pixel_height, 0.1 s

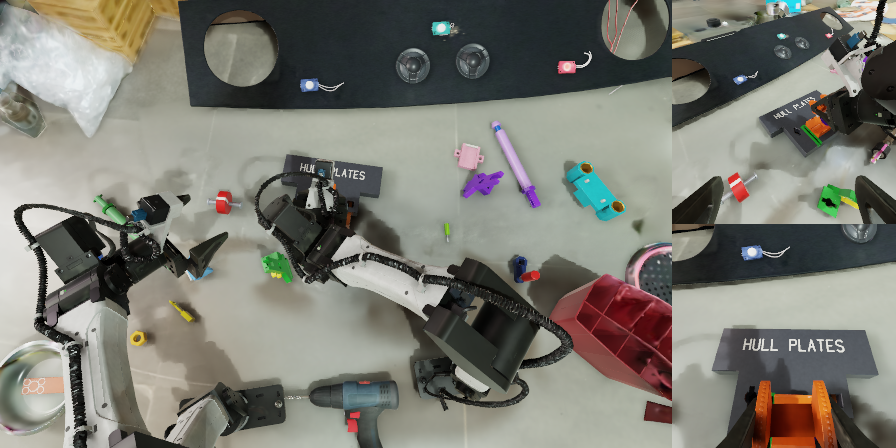R -25 715 297, 8 57 82, 99 2 -12, 44. L -226 606 206, 65 35 68, 73 -1 -69, 94. Camera 829, 0 95 31, 100 0 0

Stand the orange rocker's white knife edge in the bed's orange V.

R325199077503504497456 L202219223500500500500
